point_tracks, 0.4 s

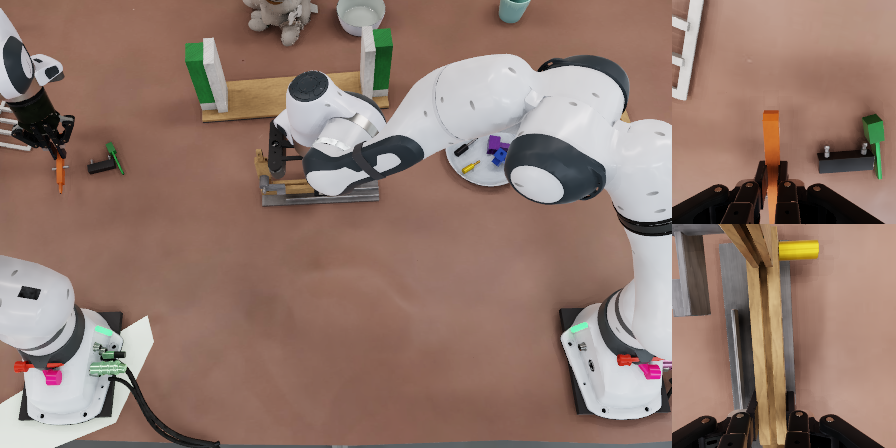R -30 -86 1369, 2 42 91, -2 -91 42, 24. L -610 -157 1370, 7 63 78, 98 -18 6, 12. Camera 1232, -1 -41 -91
0: (320.3, 156.9, 1.260)
1: (322.4, 193.8, 1.360)
2: (322.3, 176.3, 1.379)
10: (34.0, 110.3, 1.277)
11: (65.5, 151.0, 1.371)
12: (51.0, 153.6, 1.369)

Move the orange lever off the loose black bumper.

0: (320.3, 156.9, 1.260)
1: (322.4, 189.1, 1.365)
2: (322.4, 181.0, 1.374)
10: (22.3, 122.3, 1.274)
11: (50.7, 163.5, 1.367)
12: (41.4, 164.5, 1.366)
